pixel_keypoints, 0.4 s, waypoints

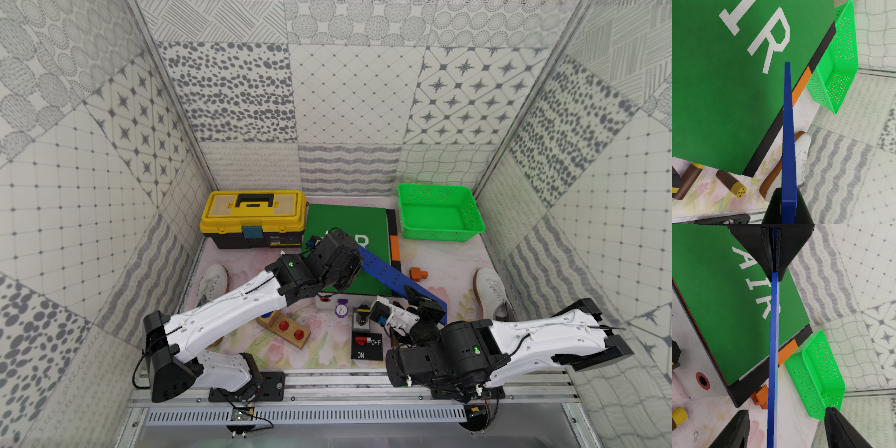R 157 173 630, -20 -44 88, 44 -84 -32, 49. L 57 101 711, 52 -3 85, 46 -83 -31, 5. Camera 886, 2 -63 -77

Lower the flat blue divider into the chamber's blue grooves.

R593673500558629502576592498 L498569483525553484522560481
